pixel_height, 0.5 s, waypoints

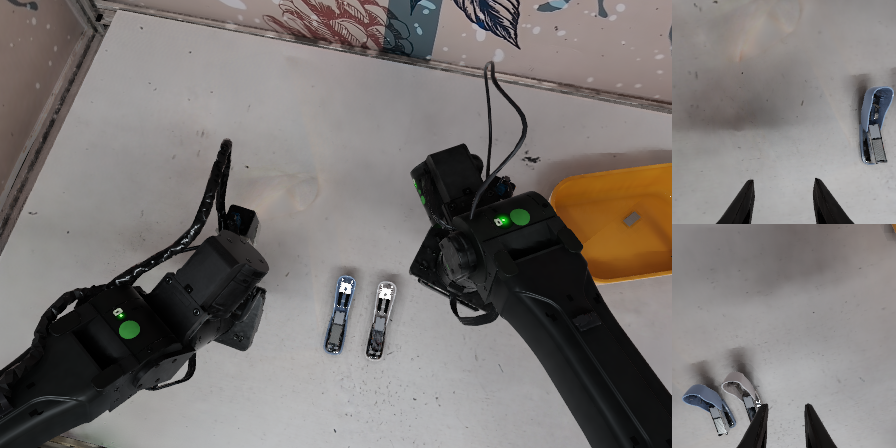R 148 639 172, 8 99 14, 88 0 -48, 28. L -120 646 151, 15 91 39, 94 -1 -33, 44. Camera 760, 0 93 36, 100 0 0

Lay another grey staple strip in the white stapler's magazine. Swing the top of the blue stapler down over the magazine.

R562234123524529482501 L347279078457488513499
